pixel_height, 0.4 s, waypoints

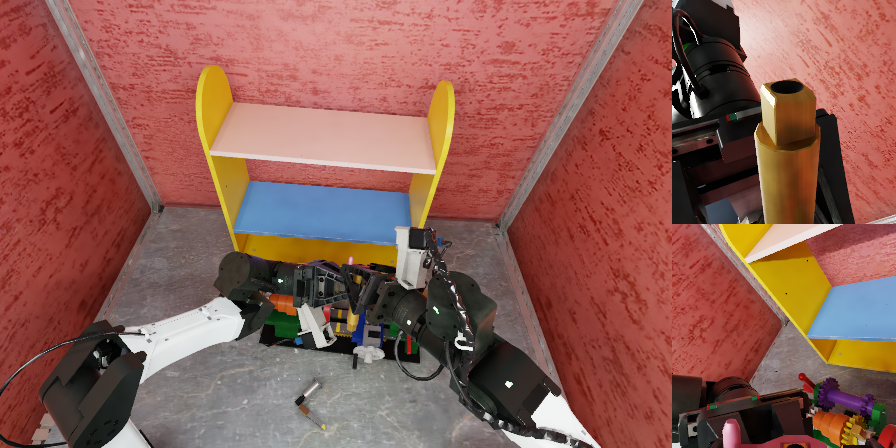R 54 473 316, -61 22 76, 72 55 42, 65. L 48 495 297, 92 -25 -29, 38 67 63, 18. Camera 882, 2 75 66, 100 -3 0

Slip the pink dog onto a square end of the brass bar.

R362272407502499501459 L356290385500501501482
